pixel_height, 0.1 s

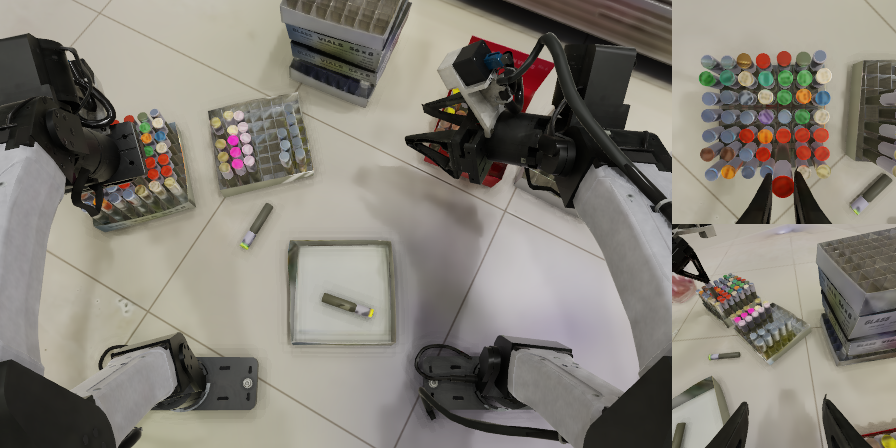R 106 516 297, -80 43 41, 50 12 86, 50. L -289 571 271, -10 93 36, 96 0 26, 14. Camera 710, -1 95 31, 100 1 0

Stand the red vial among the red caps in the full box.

R424126193500500500501 L127170124499500500493
